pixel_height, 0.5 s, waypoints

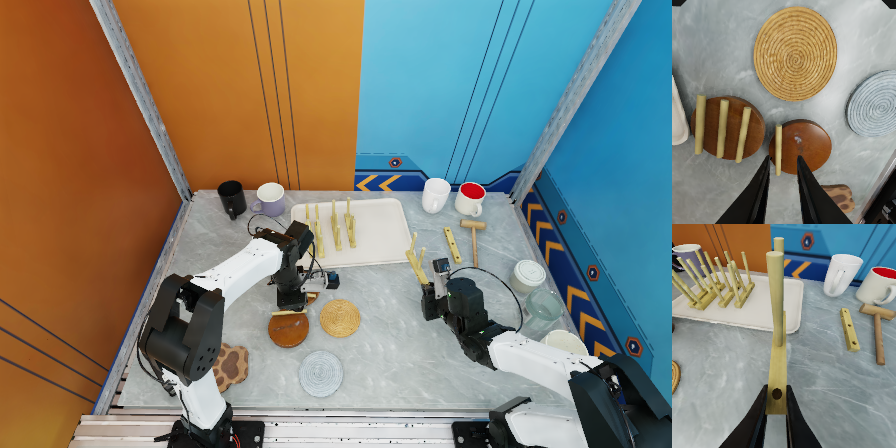R 239 785 454, -21 52 83, 97 -1 25, 18. L -92 796 414, 14 99 -1, 12 -3 -99, 28. Camera 874, 0 76 65, 100 0 0

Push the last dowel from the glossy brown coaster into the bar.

R428287088500500500482 L295302072502502513501
